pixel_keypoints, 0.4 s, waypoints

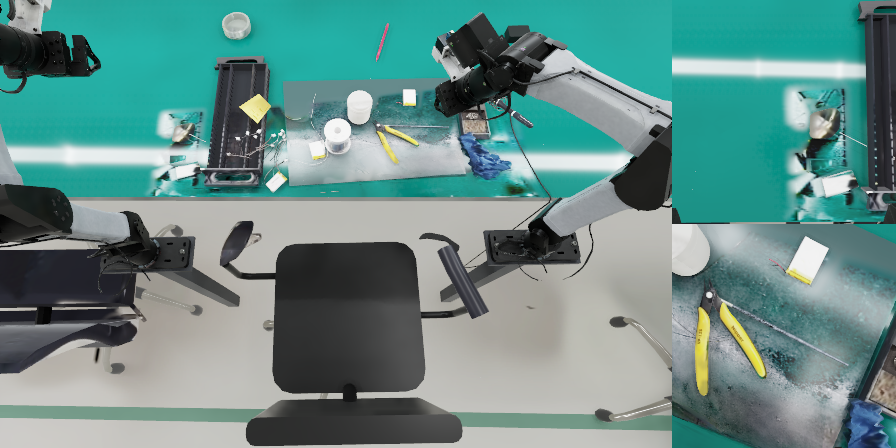R 238 -263 842, -18 -6 98, 90 -41 14, 40. L -489 -293 717, 1 -19 98, 100 -2 -2, 95. Camera 897, -1 -33 -95

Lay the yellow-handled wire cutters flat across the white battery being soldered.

R584370602554388589574375587
